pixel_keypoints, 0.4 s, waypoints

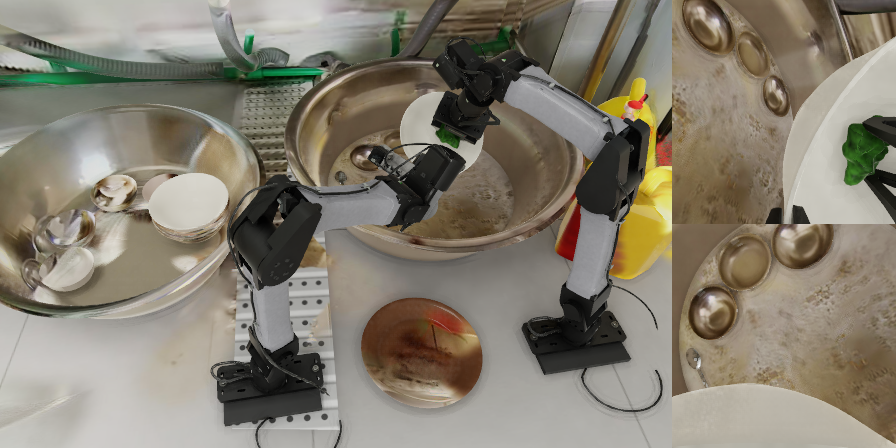R 248 -202 1092, -5 17 98, 90 43 -3, 53. L 178 -112 1047, 16 -41 90, 48 -76 -43, 6. Camera 944, 0 -66 -75

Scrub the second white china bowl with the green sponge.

R630357508601387506630404503 L583446501584408501579420499
